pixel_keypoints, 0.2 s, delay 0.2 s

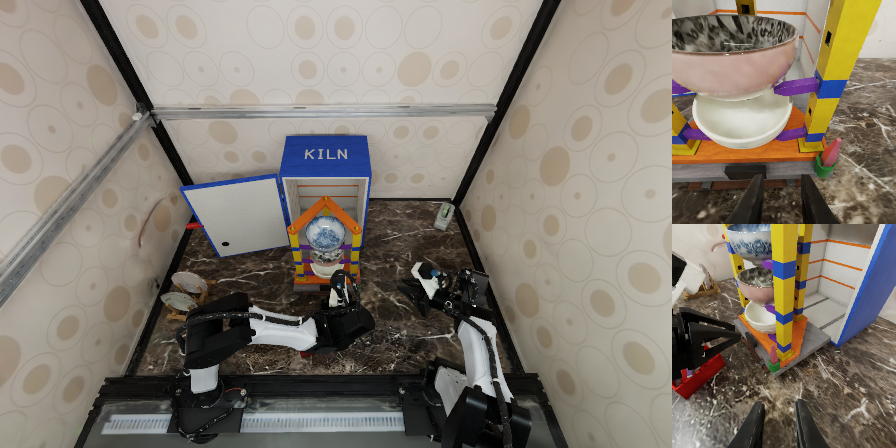R 191 172 803, -77 -23 59, 59 -62 52, 21. L 13 198 860, 5 -50 86, 100 1 -5, 27. Camera 907, 0 -64 -77

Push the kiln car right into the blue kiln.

R602610487560599506564587499 L482640440494600459475599457
